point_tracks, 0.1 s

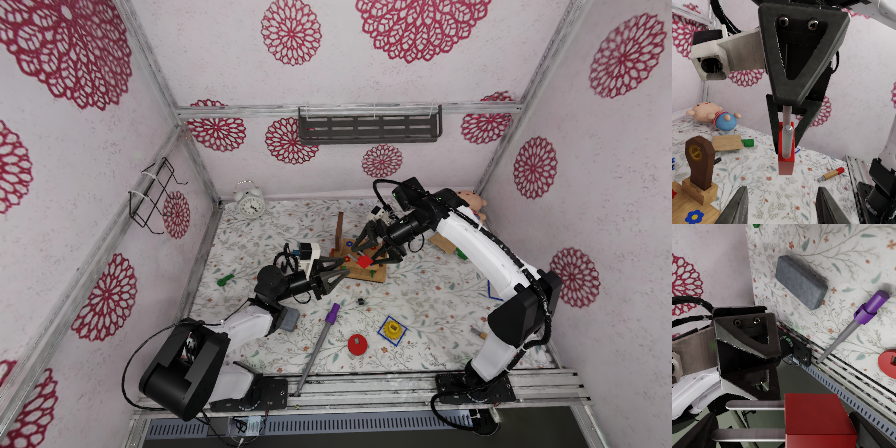R 75 78 715, -77 53 36, 63 51 59, 73. L 17 112 726, 95 -32 8, 26 58 -78, 40. Camera 891, -1 -64 -77
0: (404.8, 229.7, 0.672)
1: (354.2, 245.8, 0.688)
2: (374.9, 261.9, 0.743)
10: (298.5, 282.2, 0.716)
11: (345.7, 275.2, 0.703)
12: (339.4, 259.2, 0.749)

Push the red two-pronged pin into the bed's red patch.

0: (403.9, 229.6, 0.675)
1: (358.4, 249.6, 0.703)
2: (370.0, 258.5, 0.734)
10: (298.5, 282.2, 0.716)
11: (345.7, 275.2, 0.703)
12: (339.3, 259.1, 0.749)
